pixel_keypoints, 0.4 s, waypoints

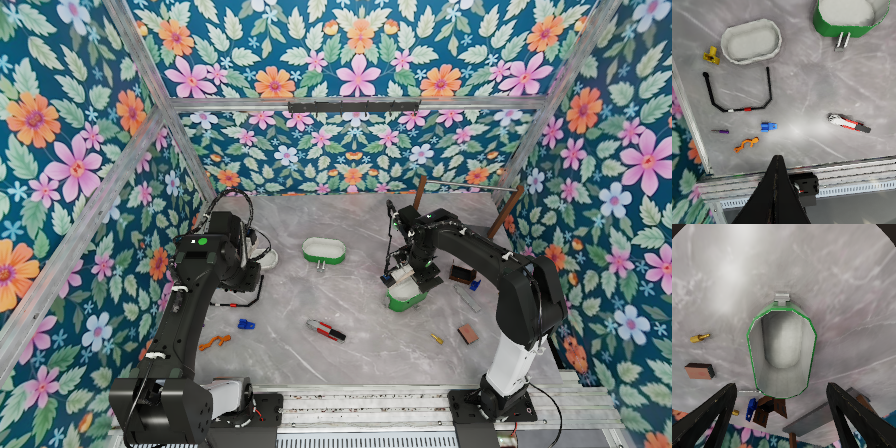R 221 155 869, 1 63 78, -48 -68 56, 93. L -224 148 760, 5 42 91, 99 12 -11, 0. Camera 888, -1 -63 -78

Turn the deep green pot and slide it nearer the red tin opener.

R582557532587614528561566531 L394568500416588501408586501
